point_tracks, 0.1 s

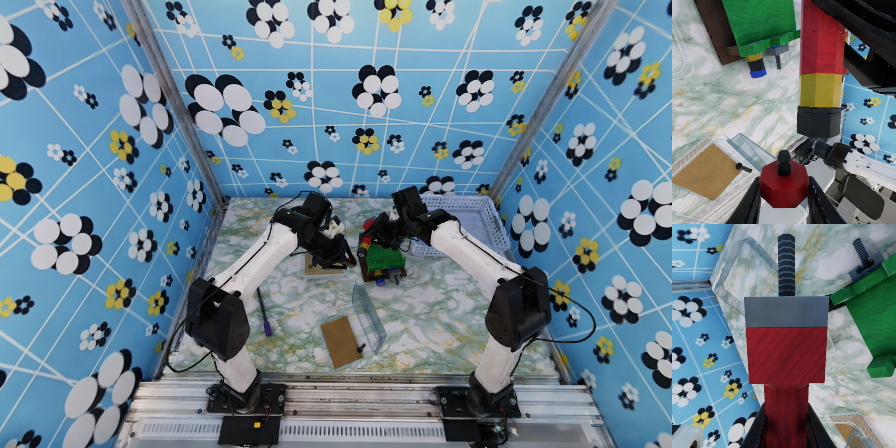R 99 39 865, -61 20 77, 63 71 32, 26. L 34 109 787, 69 49 53, 72 -38 -58, 29. Camera 896, 0 -64 -77
0: (399.4, 229.2, 0.773)
1: (364.1, 231.4, 0.858)
2: (373.0, 241.9, 0.873)
10: (316.9, 243.6, 0.723)
11: (355.1, 260.8, 0.772)
12: (341.9, 266.1, 0.801)

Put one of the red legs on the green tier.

0: (400.0, 229.6, 0.771)
1: (367.0, 234.7, 0.860)
2: (371.0, 239.2, 0.866)
10: (320.4, 242.9, 0.719)
11: (354.8, 262.6, 0.774)
12: (349.3, 264.8, 0.786)
